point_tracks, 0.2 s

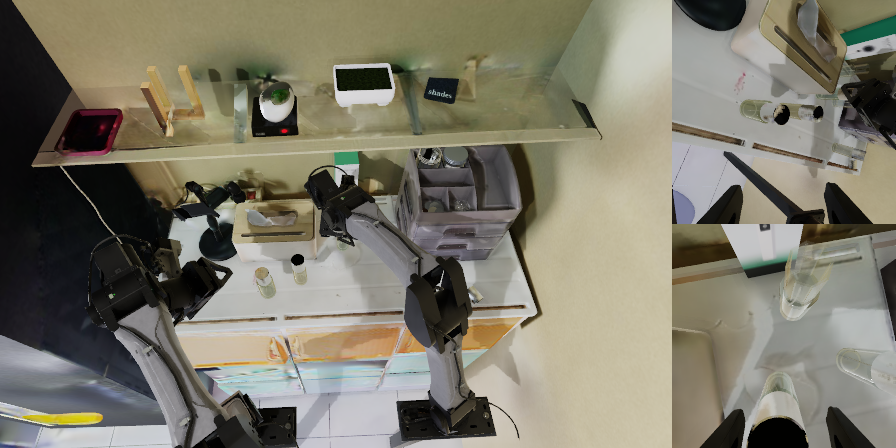R 23 6 953, 9 10 99, 99 10 -10, 57. L -233 114 741, 39 -7 92, 68 -65 -34, 57. Camera 903, 0 -55 -84
0: (341.4, 221.4, 0.835)
1: (330.2, 225.1, 0.957)
2: (360.4, 228.0, 0.949)
10: (168.6, 297.1, 0.631)
11: (228.7, 269.8, 0.728)
12: (206.3, 293.2, 0.754)

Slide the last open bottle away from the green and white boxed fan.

0: (338.8, 210.8, 0.794)
1: (329.1, 204.9, 0.916)
2: (360.5, 210.8, 0.908)
10: (168.6, 297.0, 0.631)
11: (228.8, 269.7, 0.728)
12: (206.2, 293.2, 0.755)
